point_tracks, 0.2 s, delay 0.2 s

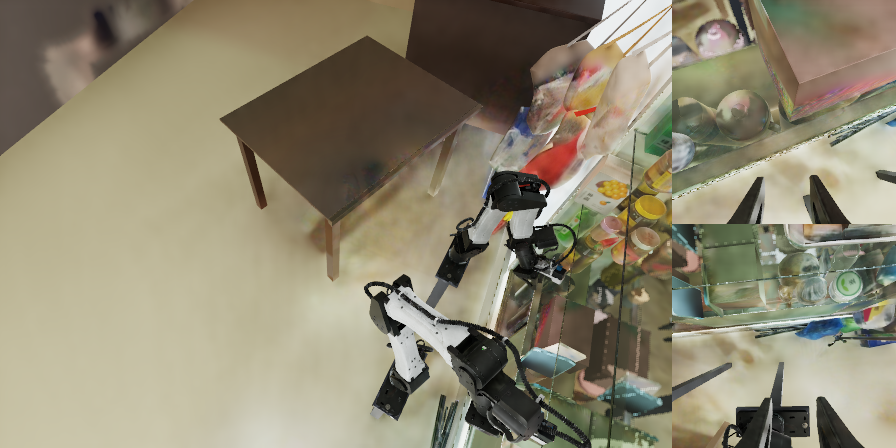R 332 406 808, 39 68 62, -52 72 -46, 32. L 684 203 1328, 45 81 37, -72 58 -38, 32. Camera 1315, 0 -53 -85
0: (487.1, 396.3, 0.733)
1: (499.8, 407.9, 0.820)
2: (491.5, 431.5, 0.796)
10: (526.7, 256.1, 1.285)
11: (532.3, 288.5, 1.318)
12: (540.4, 278.8, 1.338)

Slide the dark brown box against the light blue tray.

0: (487.2, 396.3, 0.733)
1: (499.8, 407.8, 0.820)
2: (491.5, 431.6, 0.796)
10: (528.5, 255.7, 1.281)
11: (535.0, 288.7, 1.310)
12: (543.3, 279.3, 1.329)
